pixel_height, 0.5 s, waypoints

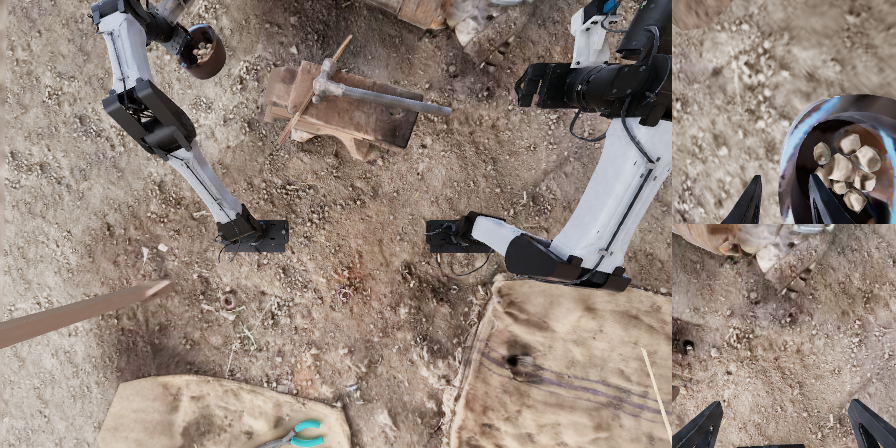R 359 551 263, 0 89 46, 100 1 -2, 95. L -465 760 532, 7 88 47, 73 27 -62, 37. Camera 851, -6 100 1, 100 6 0

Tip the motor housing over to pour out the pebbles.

L186034072505505502501
